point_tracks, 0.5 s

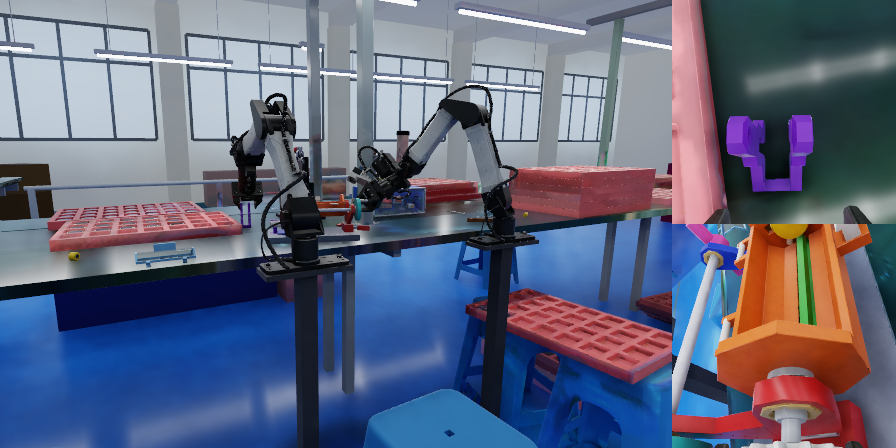R 63 -59 1358, -81 48 -33, -14 40 91, 51. L -312 -64 1483, -15 63 76, 97 -5 24, 50. Camera 288, 0 -98 -18
0: (384.3, 188.9, 1.398)
1: (357.5, 200.8, 1.326)
2: (353.6, 210.4, 1.390)
10: (247.2, 181.6, 1.392)
11: (257.5, 205.4, 1.491)
12: (237.2, 206.2, 1.474)

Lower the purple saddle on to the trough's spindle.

0: (384.3, 188.9, 1.398)
1: (357.5, 200.7, 1.326)
2: (353.5, 210.4, 1.391)
10: (246.3, 182.1, 1.411)
11: (255.9, 203.5, 1.516)
12: (235.7, 204.2, 1.498)
